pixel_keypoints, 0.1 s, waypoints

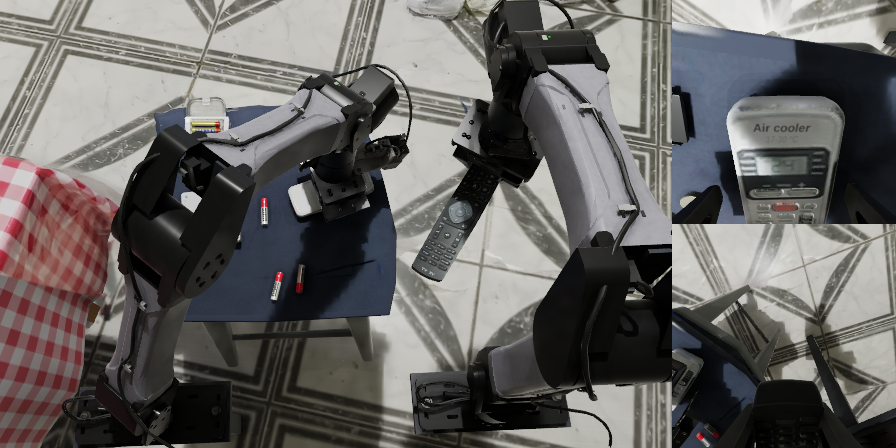R 201 -75 750, 6 29 95, 85 48 -20, 42. L -8 -55 890, -5 31 95, 36 89 -27, 86. Camera 814, -1 -36 -93

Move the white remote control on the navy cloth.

R672354500636405497665427503 L499400500502476506487421494
